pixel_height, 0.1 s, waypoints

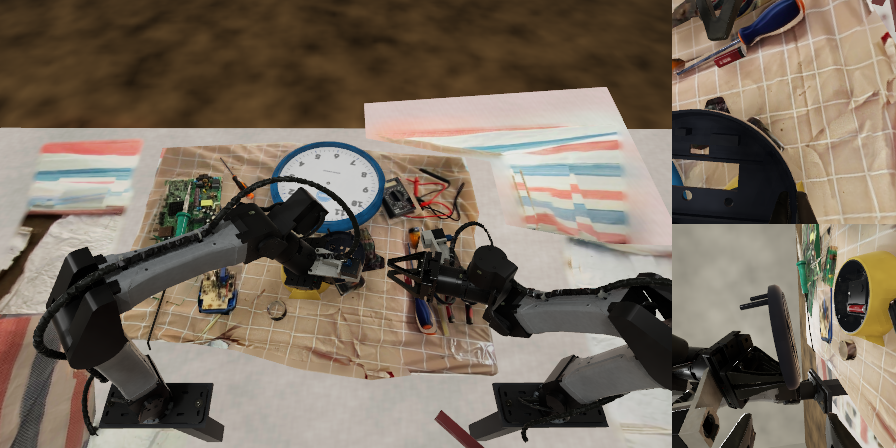R 120 710 373, -95 12 30, 11 99 -5, 43. L -7 719 354, 54 84 -1, -29 18 -94, 6. Camera 876, 0 83 56, 100 -1 0

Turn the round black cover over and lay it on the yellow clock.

R388267166507500499499 L331278161501500500494
